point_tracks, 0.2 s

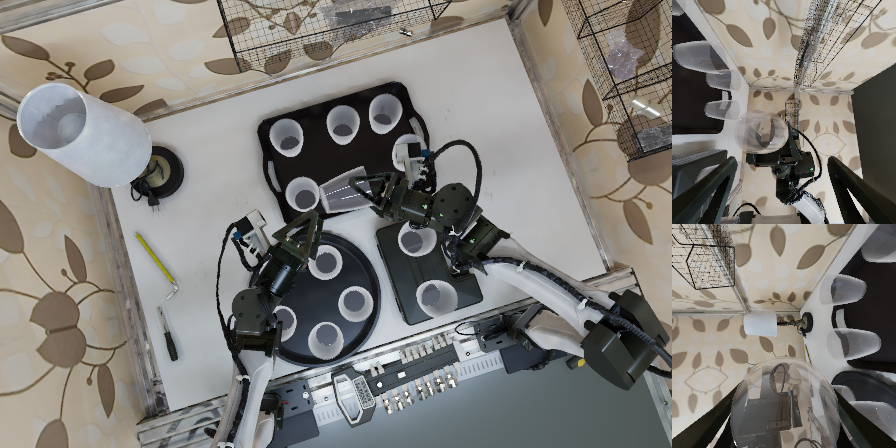R 43 -68 745, -92 -33 21, 16 16 97, 75. L -40 -4 713, 55 -83 7, -6 -12 -99, 95. Camera 974, 0 -11 -99
0: (420.1, 208.7, 0.720)
1: (356.1, 181.6, 0.699)
2: (361.5, 193.9, 0.791)
10: (276.9, 277.5, 0.704)
11: (310.1, 217.5, 0.656)
12: (317.2, 225.4, 0.769)

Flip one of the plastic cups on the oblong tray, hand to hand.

0: (424.5, 209.2, 0.700)
1: (361.3, 182.4, 0.689)
2: (361.6, 189.7, 0.742)
10: (276.9, 277.5, 0.704)
11: (310.0, 217.4, 0.656)
12: (317.2, 225.4, 0.769)
